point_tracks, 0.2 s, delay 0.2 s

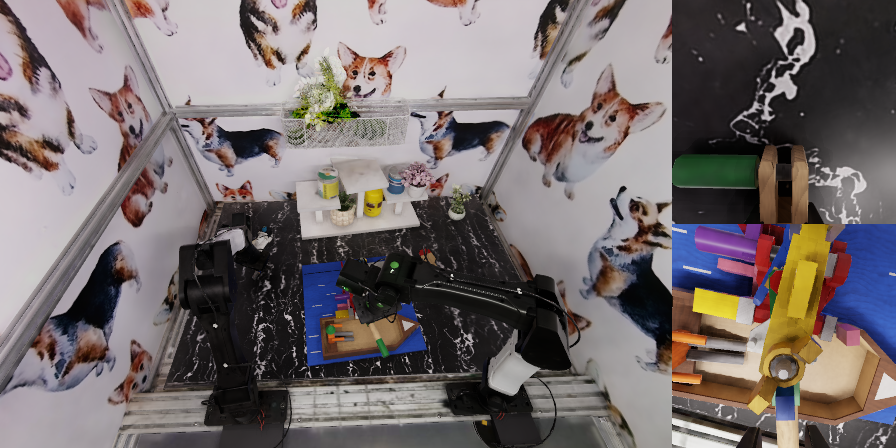R 89 223 739, -6 47 88, 94 -27 20, 21. L -263 144 1010, 11 45 89, 94 25 -24, 19. Camera 863, -2 -66 -75
0: (379.8, 299.4, 0.633)
1: (363.6, 313.5, 0.735)
2: (378.2, 308.3, 0.743)
10: (247.9, 252.8, 0.904)
11: (265.7, 266.8, 1.005)
12: (256.1, 263.6, 1.015)

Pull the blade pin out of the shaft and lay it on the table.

0: (396.5, 287.0, 0.589)
1: (367.5, 302.9, 0.685)
2: (385.4, 299.7, 0.699)
10: (242.8, 245.7, 0.868)
11: (260.7, 259.1, 0.973)
12: (255.8, 257.1, 0.979)
